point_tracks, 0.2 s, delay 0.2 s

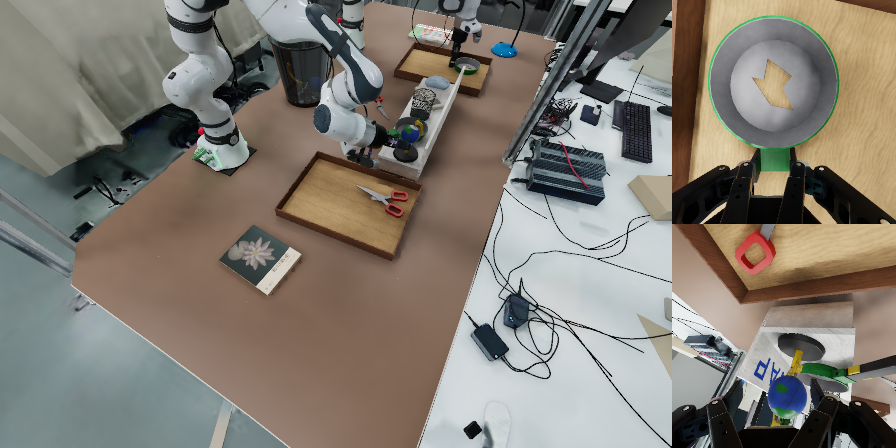R 213 -270 1037, 72 2 70, -64 -39 67, 78. L 607 -844 1600, 1 57 82, -25 80 -55, 33. Camera 866, -1 -57 -82
0: (376.7, 137.1, 0.954)
1: (410.2, 147.8, 1.005)
2: (387.9, 141.6, 1.070)
10: (459.0, 38.6, 1.501)
11: (451.4, 65.7, 1.585)
12: (451.8, 60.6, 1.614)

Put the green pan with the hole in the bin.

0: (380.8, 141.1, 0.939)
1: (412.5, 152.7, 0.999)
2: (386.8, 153.3, 1.062)
10: (459.0, 38.6, 1.502)
11: (451.5, 64.1, 1.594)
12: (451.7, 62.1, 1.606)
